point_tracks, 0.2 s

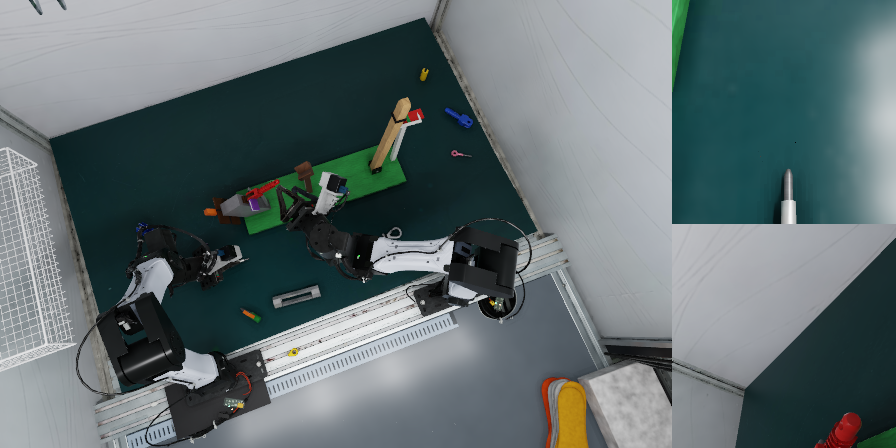R -105 -72 933, -59 -74 32, 51 -3 86, 52. L -262 100 1087, 68 -7 73, 34 91 -23, 5. Camera 1093, 0 -25 -97
0: (320.2, 231.9, 0.895)
1: (278.5, 190.8, 0.902)
2: (298.1, 191.8, 0.964)
10: (190.5, 269.7, 1.000)
11: (235.3, 267.4, 1.084)
12: (232.5, 258.2, 1.090)

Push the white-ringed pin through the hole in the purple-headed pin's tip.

0: (315.7, 235.0, 0.900)
1: (277.2, 194.2, 0.917)
2: (292.4, 194.8, 0.962)
10: (189.2, 269.0, 0.991)
11: (234.1, 265.8, 1.077)
12: (231.9, 258.4, 1.081)
